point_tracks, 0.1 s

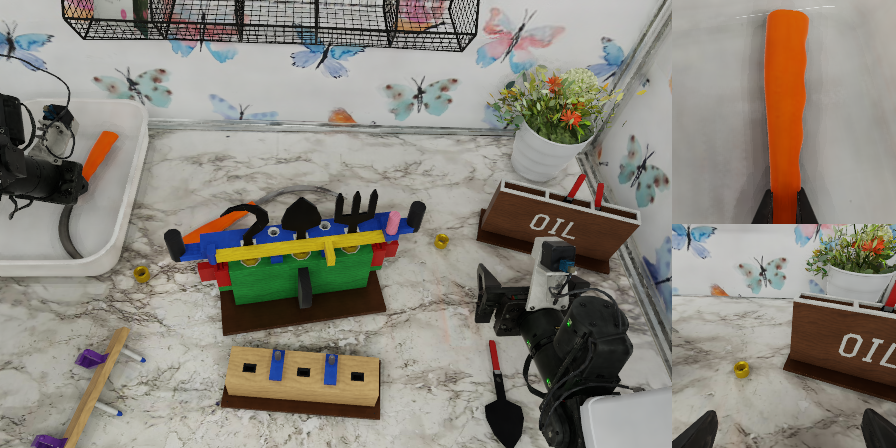R 255 69 720, -8 -62 78, 100 -2 9, 96. L -436 -65 852, 6 3 100, 99 15 -7, 15. Camera 698, 6 -59 -80
0: (550.6, 340.1, 0.626)
1: (476.1, 273.7, 0.715)
2: (555.1, 271.3, 0.725)
10: (28.8, 176.3, 0.732)
11: (86.4, 186.9, 0.851)
12: (66.5, 183.9, 0.853)

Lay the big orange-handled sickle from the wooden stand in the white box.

10: (25.9, 175.4, 0.736)
11: (77.7, 183.4, 0.856)
12: (66.2, 181.7, 0.857)
